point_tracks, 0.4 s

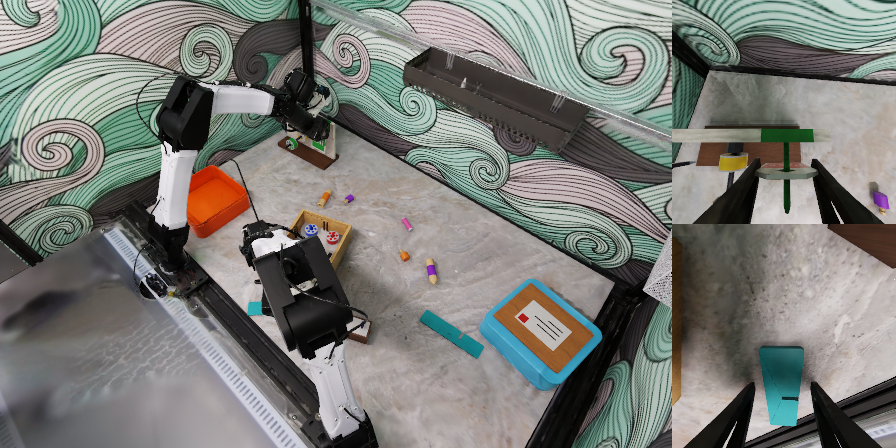R -131 195 889, -1 64 77, 5 77 -64, 59. L -52 -284 1140, 41 9 91, 78 47 -40, 55. Camera 821, 0 -64 -77
0: (276.0, 278.9, 0.797)
1: (282.2, 290.7, 0.914)
2: (280.8, 320.7, 0.864)
10: (299.5, 118.4, 1.031)
11: (328.5, 136.6, 1.125)
12: (309.8, 127.5, 1.155)

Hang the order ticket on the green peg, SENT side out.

0: (276.0, 278.9, 0.797)
1: (282.0, 296.4, 0.904)
2: (281.1, 314.4, 0.874)
10: (299.3, 119.6, 1.033)
11: (327.2, 137.5, 1.128)
12: (310.4, 129.4, 1.156)
